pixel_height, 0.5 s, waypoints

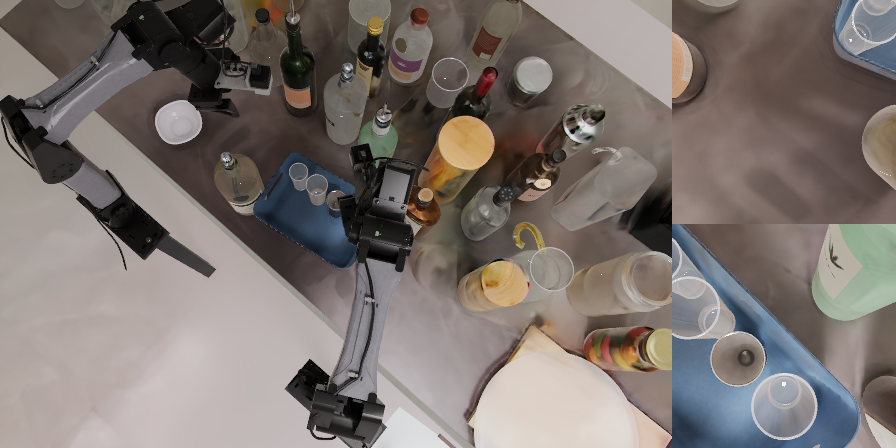R 61 983 261, -11 88 47, 97 0 23, 55. L -175 966 451, 39 92 -7, -16 -1 -99, 54. Camera 1218, 1 98 22, 100 -1 0

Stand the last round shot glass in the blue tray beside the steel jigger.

done
